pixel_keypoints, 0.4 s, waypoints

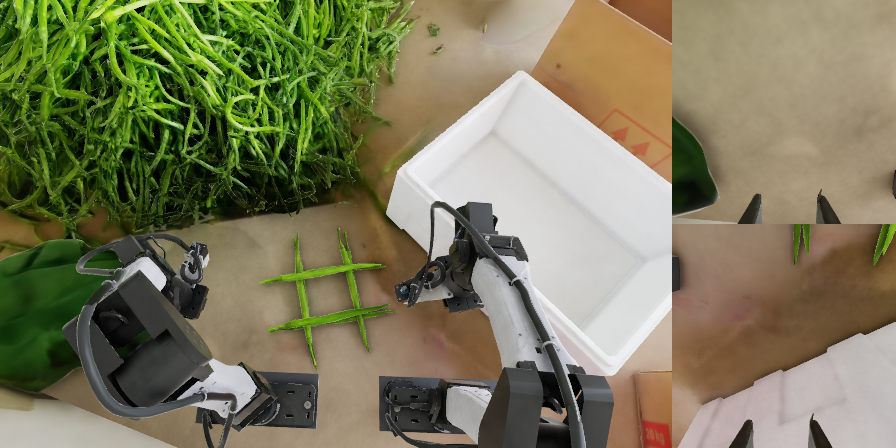R 220 133 799, 2 37 93, -18 -91 36, 29. L -306 173 876, 1 37 93, 97 21 -10, 29. Camera 1030, -1 -35 -94

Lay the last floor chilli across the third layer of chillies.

done
